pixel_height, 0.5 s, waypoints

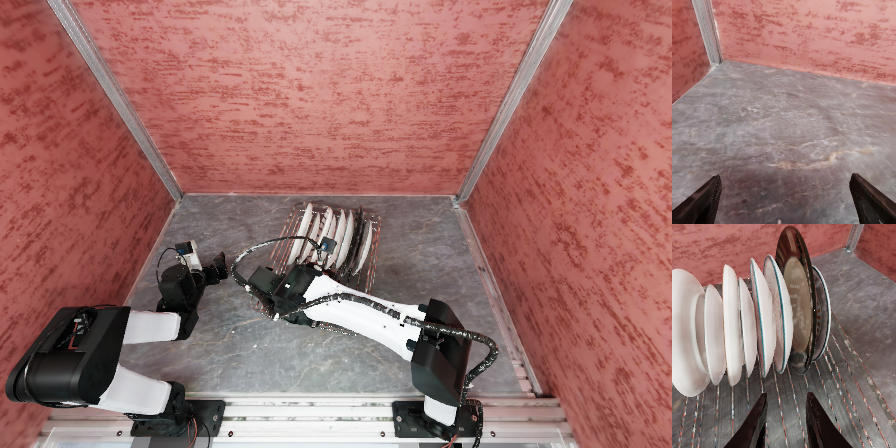R -14 602 344, 34 55 76, 91 3 -42, 26. L -387 707 443, -11 31 94, 98 -9 15, 93. Camera 799, 1 77 63, 100 -1 0

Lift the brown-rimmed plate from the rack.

R337266192503506491499
